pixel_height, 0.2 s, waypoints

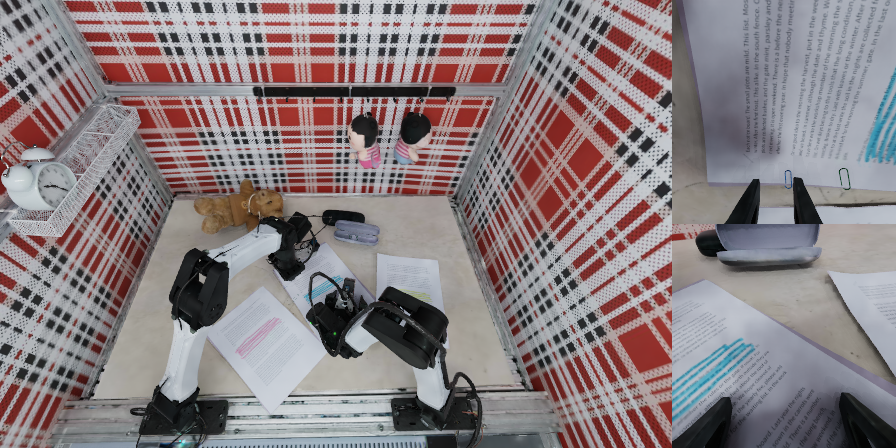R 49 886 428, 20 44 88, 97 1 -23, 79. L -137 856 488, -1 100 5, 64 5 -77, 25. Camera 899, 1 78 63, 100 -1 0

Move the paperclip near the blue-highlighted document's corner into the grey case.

R349299003496499499499 L287278051494503500501
